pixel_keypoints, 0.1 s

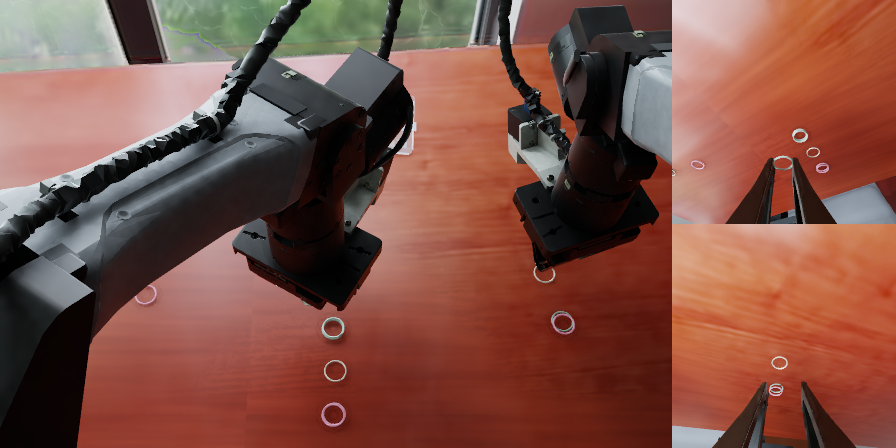R 203 27 739, 0 51 86, 94 -29 17, 35. L -21 57 705, 1 48 88, 86 45 -26, 19. Camera 696, 0 -50 -87

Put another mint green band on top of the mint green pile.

R767424499701549499758517501 L488504503509619503473593501
